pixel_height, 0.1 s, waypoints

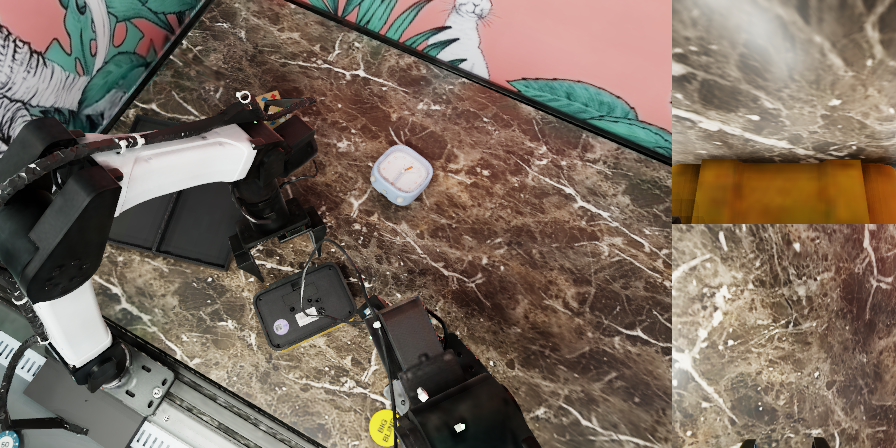R 129 601 21, 22 94 25, 72 -33 61, 25. L -73 706 183, 23 84 -50, 91 0 42, 95. Camera 753, 0 94 33, 100 0 0

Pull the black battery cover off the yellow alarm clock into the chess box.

R418364146487471486503 L283255058502501503499
